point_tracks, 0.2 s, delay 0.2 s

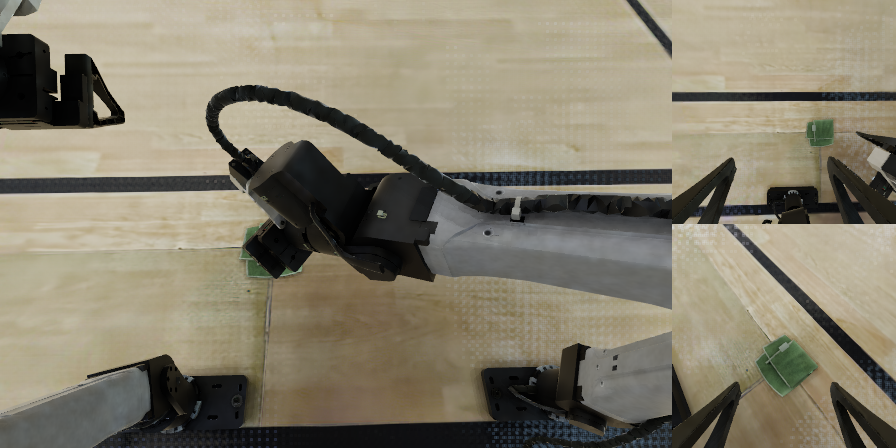R -88 0 463, -56 -3 83, 59 -72 37, 92. L -279 -113 325, 0 -1 100, 100 -2 0, 93. Camera 551, 1 -46 -89
0: (318.0, 227.5, 0.364)
1: (250.4, 252.5, 0.442)
2: (300.2, 198.2, 0.484)
10: (-87.2, 54.6, 0.205)
11: (122.9, 114.1, 0.326)
12: (14.2, 116.7, 0.325)

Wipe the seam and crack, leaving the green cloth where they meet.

done
